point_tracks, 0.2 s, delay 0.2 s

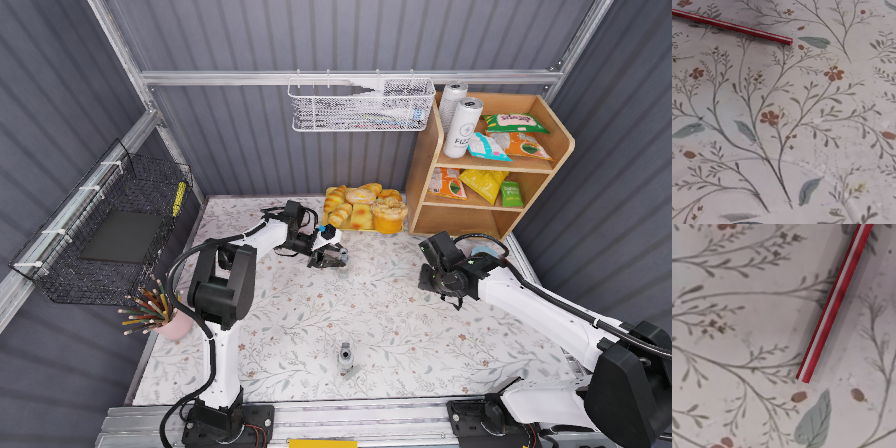R 265 159 762, 8 25 97, 97 21 -14, 35. L 17 96 798, 92 34 17, -18 78 -60, 40. Camera 791, -1 -64 -77
0: (445.1, 279.7, 0.646)
1: (422.2, 279.7, 0.766)
2: (442.3, 284.3, 0.758)
10: (302.6, 243.5, 0.778)
11: (340.3, 266.3, 0.780)
12: (343.7, 248.6, 0.816)

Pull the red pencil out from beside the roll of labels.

0: (447.5, 280.9, 0.646)
1: (426.7, 281.7, 0.766)
2: (446.7, 286.8, 0.755)
10: (302.6, 243.5, 0.778)
11: (341.5, 260.2, 0.792)
12: (342.6, 254.3, 0.804)
